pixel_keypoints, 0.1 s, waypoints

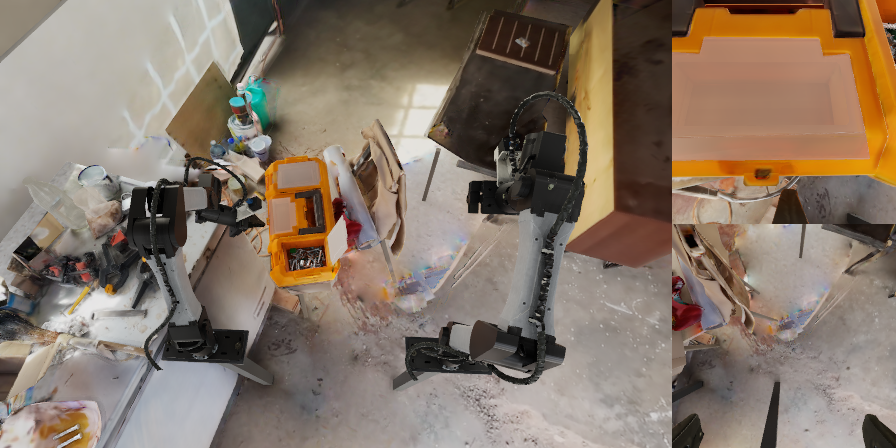R 334 -52 789, 4 -2 100, 100 3 -4, 93. L -231 1 1135, 76 22 61, 11 88 -47, 0. Camera 1000, -1 -47 -88

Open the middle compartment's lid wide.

R680460500626463500683465500 L389487500426508497426495501
